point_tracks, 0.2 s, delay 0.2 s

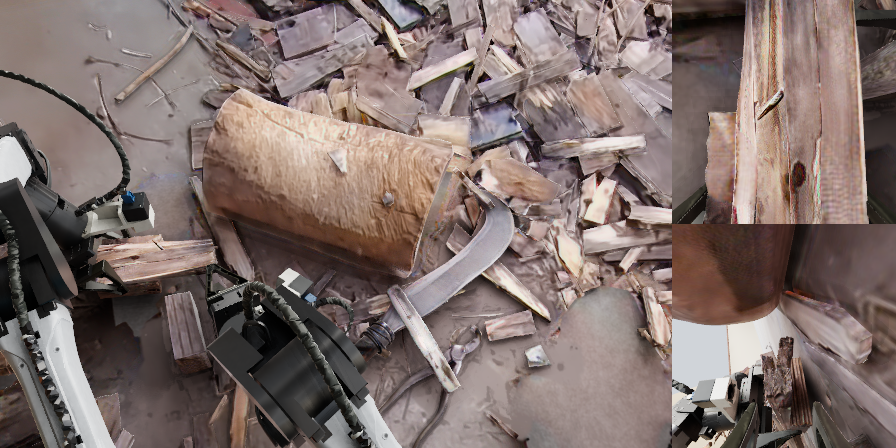R -169 80 987, -48 -63 61, 0 70 72, 40. L -309 56 1021, 52 52 68, 12 74 -66, 89. Camera 990, 0 -41 -91
0: (250.4, 343.8, 0.914)
1: (212.7, 267.0, 0.965)
2: (217.9, 294.5, 1.008)
10: (56.8, 219.5, 0.940)
11: (118.9, 293.4, 0.985)
12: (125.3, 234.7, 1.057)

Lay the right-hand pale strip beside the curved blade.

0: (244.4, 334.7, 0.922)
1: (207.1, 258.8, 0.973)
2: (212.0, 286.2, 1.016)
10: (60.1, 221.4, 0.947)
11: (121.8, 293.5, 0.993)
12: (127.7, 237.3, 1.062)
